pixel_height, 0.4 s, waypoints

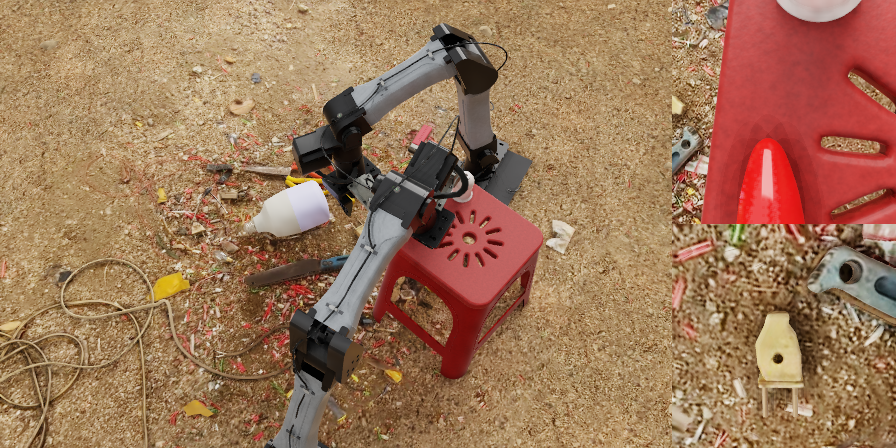R 42 1358 892, 14 97 -18, -82 1 -57, 46. L 155 1173 728, 24 90 36, 82 1 -57, 36. Camera 1452, 0 85 53, 100 0 0

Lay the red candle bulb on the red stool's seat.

R362221045501498499499 L414219316505496496508
